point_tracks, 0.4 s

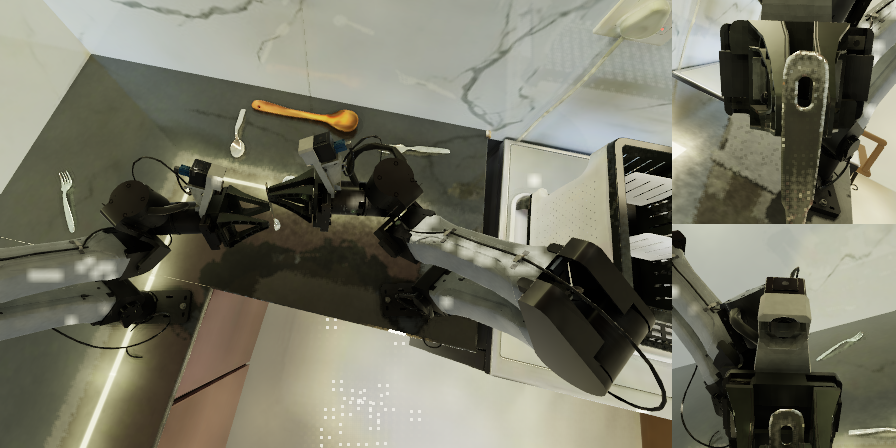R -98 -48 479, -100 -5 -8, -1 -78 63, 13. L -127 -15 515, 100 -3 0, 2 75 -66, 42. Camera 676, 1 -31 -95
0: (349.0, 198.1, 0.488)
1: (274.5, 201.6, 0.468)
2: (276.9, 187.1, 0.489)
10: (195.1, 217.7, 0.515)
11: (261.0, 228.8, 0.495)
12: (265.9, 203.0, 0.536)

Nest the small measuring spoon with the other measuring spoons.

0: (348.9, 198.2, 0.488)
1: (274.7, 200.8, 0.470)
2: (276.8, 187.9, 0.488)
10: (200.1, 212.9, 0.506)
11: (267.6, 222.9, 0.484)
12: (271.4, 195.7, 0.523)
